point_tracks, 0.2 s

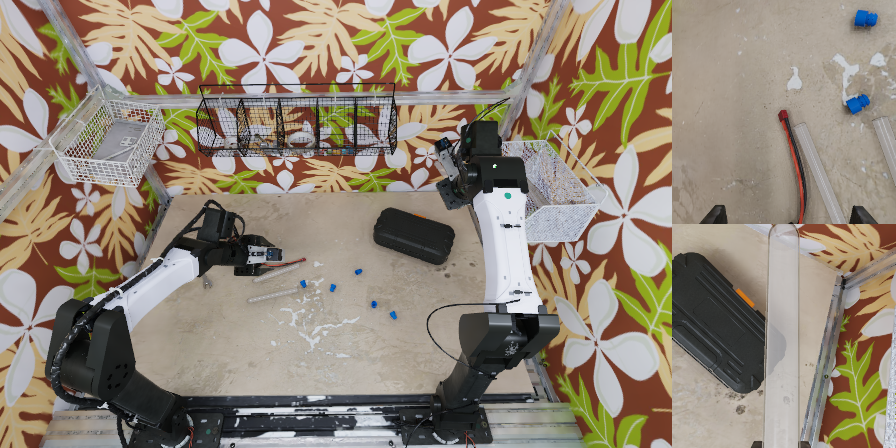R 280 -77 758, 16 1 99, 89 -43 -14, 14. L -177 90 875, 59 15 80, -3 99 -16, 54. Camera 874, -1 -65 -76
0: (469.5, 184.3, 0.639)
1: (449.7, 194.1, 0.760)
2: (463.6, 187.5, 0.755)
10: (232.5, 254.2, 0.780)
11: (269.1, 271.3, 0.869)
12: (270.8, 243.8, 0.881)

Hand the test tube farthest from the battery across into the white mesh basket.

0: (485.4, 179.7, 0.642)
1: (475.9, 189.2, 0.758)
2: (484.5, 185.3, 0.752)
10: (228.3, 263.4, 0.800)
11: (261.8, 285.9, 0.882)
12: (263.1, 259.4, 0.910)
